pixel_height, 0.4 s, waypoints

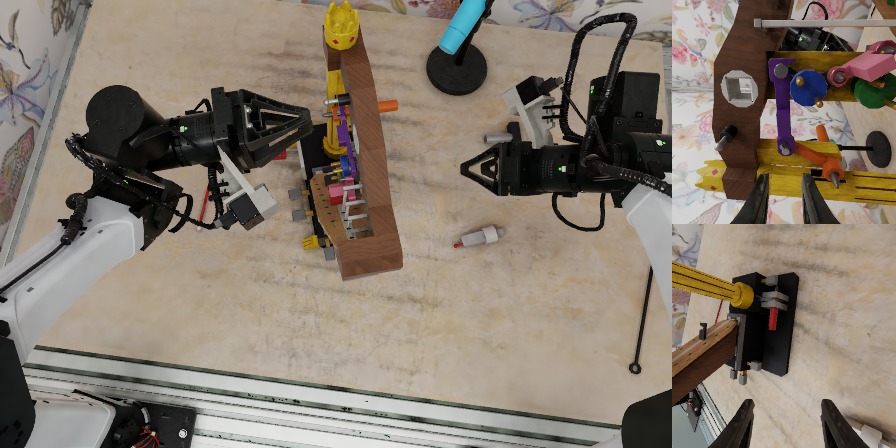R 198 609 238, -66 70 27, 75 61 25, 47. L -43 485 248, 99 -4 15, 4 100 0, 23. Camera 764, -1 97 25, 100 1 0

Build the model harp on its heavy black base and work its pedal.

R492184130452541498501 L301122279500500500499
